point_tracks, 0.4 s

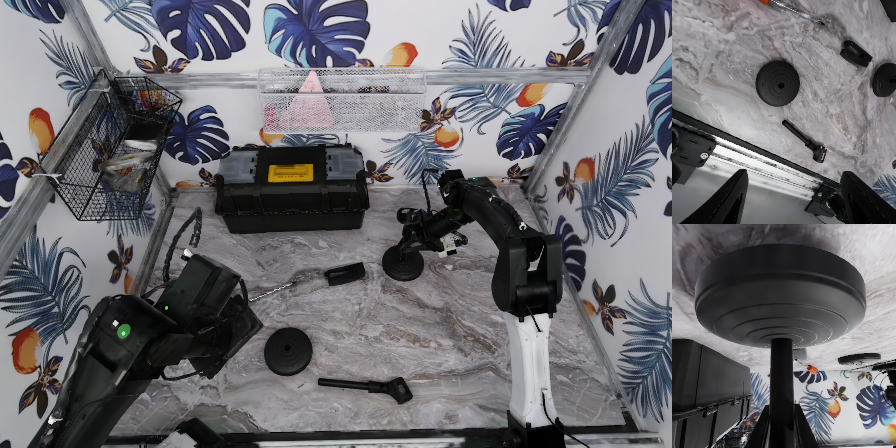R 173 56 973, -69 50 52, 5 75 -66, 15. L -158 187 639, 22 29 93, 70 -71 5, 67. Camera 883, 0 -64 -77
0: (444.0, 222.3, 0.911)
1: (403.1, 240.5, 0.985)
2: (405.4, 251.5, 0.962)
10: (202.1, 335.2, 0.528)
11: (259.8, 317.6, 0.642)
12: (222.7, 355.3, 0.637)

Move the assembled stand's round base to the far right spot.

0: (440.9, 226.2, 0.932)
1: (400.8, 245.1, 1.000)
2: (401.9, 251.3, 0.987)
10: (202.0, 335.3, 0.527)
11: (259.7, 317.8, 0.642)
12: (222.8, 355.2, 0.637)
